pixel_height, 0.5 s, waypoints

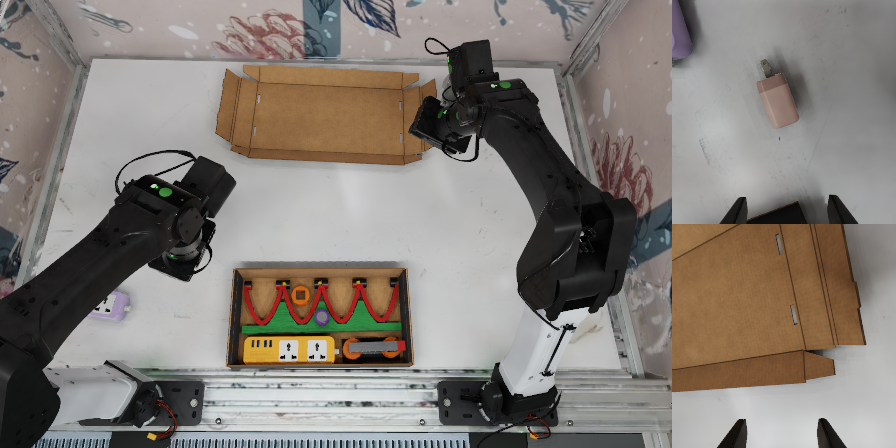R 181 719 483, -26 89 38, 90 37 -24, 42. L -239 738 246, -25 96 12, 35 -3 94, 46. Camera 847, 2 92 38, 100 -2 0

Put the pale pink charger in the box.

R423134129500500500501 L159247109494463492505
